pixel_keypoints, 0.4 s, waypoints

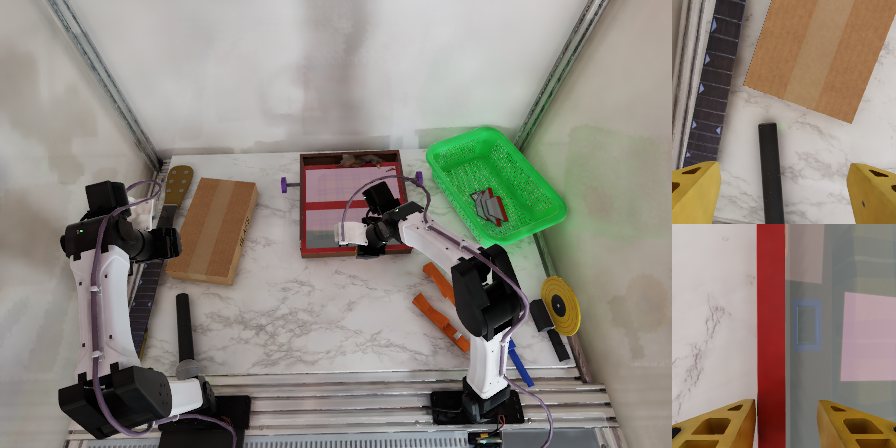R 60 55 1030, -41 30 86, -5 -95 31, 31. L -384 53 837, -7 14 99, 98 -17 9, 60. Camera 986, -1 -52 -85

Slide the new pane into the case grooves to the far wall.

R543493522522523523521500519 L298529500343532500302541500
